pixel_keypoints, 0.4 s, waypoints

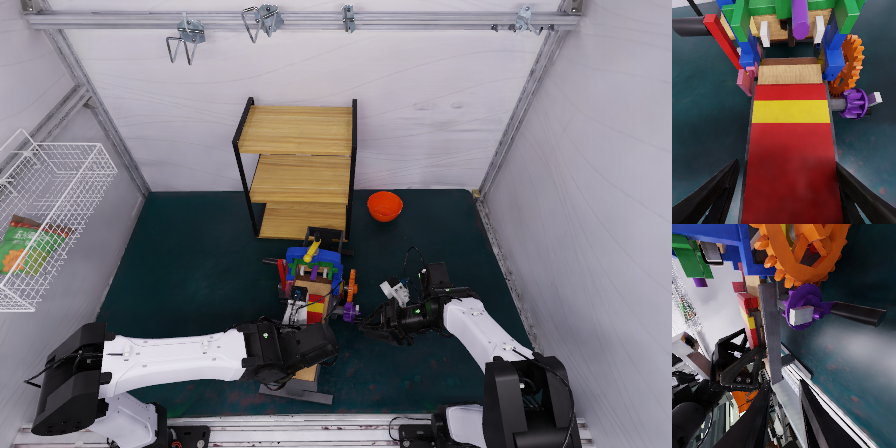R 70 236 791, -88 30 38, 48 64 60, 30. L -84 238 788, 7 -2 100, 99 15 -6, 91. Camera 873, 0 -66 -75

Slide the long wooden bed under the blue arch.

R582641500527650503534663497 L450688451490662456437649460
